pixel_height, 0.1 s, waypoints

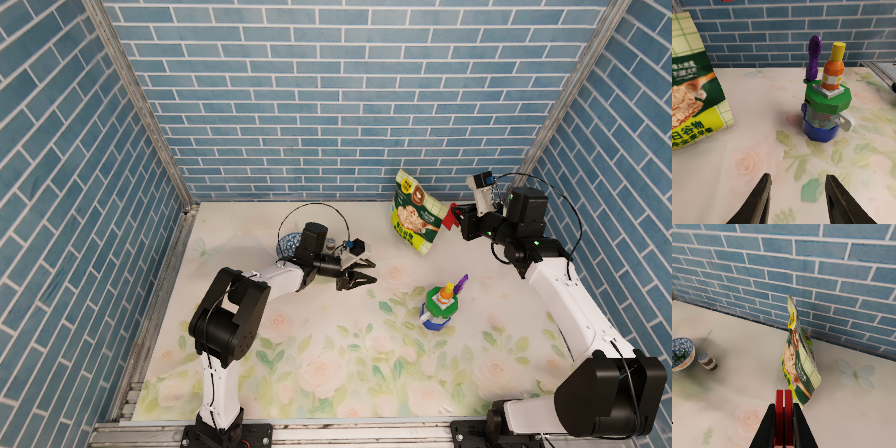R 303 622 556, -39 43 81, 91 5 41, 12. L 101 776 470, 96 27 0, 0 -2 -100, 41. Camera 916, 1 77 63, 100 -1 0

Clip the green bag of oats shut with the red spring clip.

R461203317509500499493 L372272140499501500499
